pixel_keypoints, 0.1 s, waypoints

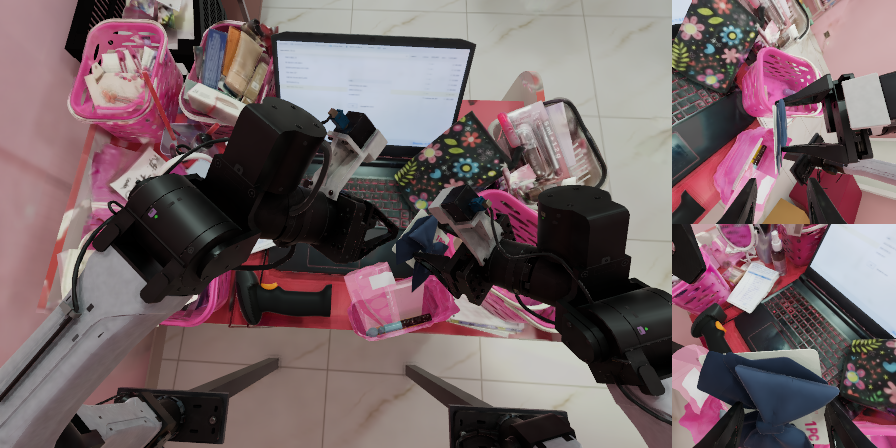R 136 25 505, -62 -21 76, 62 -72 31, 59. L 52 3 441, 78 11 62, 56 33 -76, 38. Camera 735, -2 -28 -96

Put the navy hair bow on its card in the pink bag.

R684566472579549468608489463 L467481504567509501533485507
